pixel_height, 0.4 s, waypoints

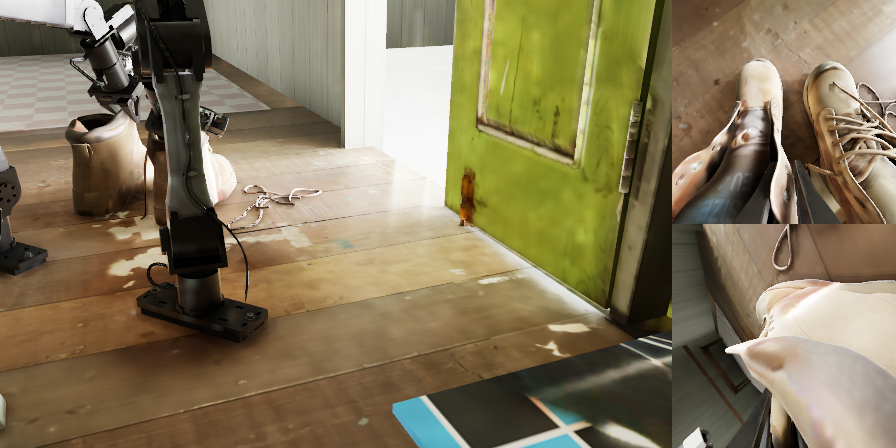R -324 321 1295, -4 68 73, -24 70 -67, 19. L -436 306 1365, 12 87 47, 97 0 -26, 19. Camera 493, 0 38 93, 100 0 0

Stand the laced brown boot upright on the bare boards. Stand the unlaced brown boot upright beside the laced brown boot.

R178137160499498499514 L132117186501502498512
